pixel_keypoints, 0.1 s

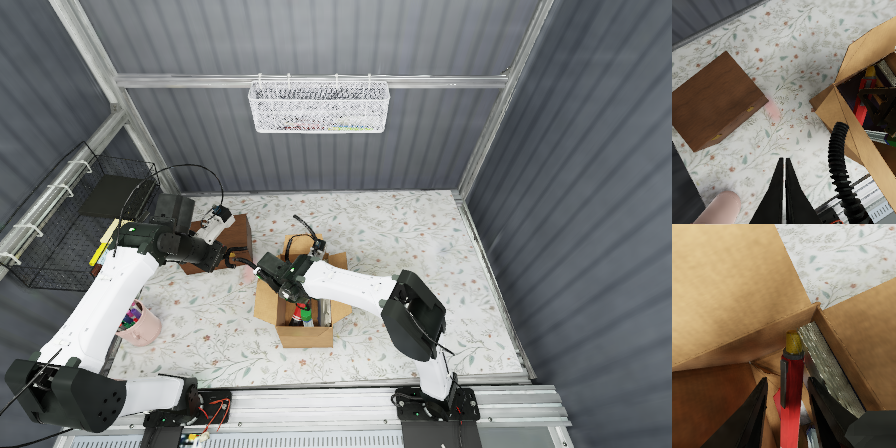R -70 149 855, 12 2 99, 93 34 -12, 42. L -290 78 769, 25 22 94, 87 38 -31, 0. Camera 877, 0 -64 -77

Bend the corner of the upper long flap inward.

R466583464465568471489581466 L365515533405535515401527519
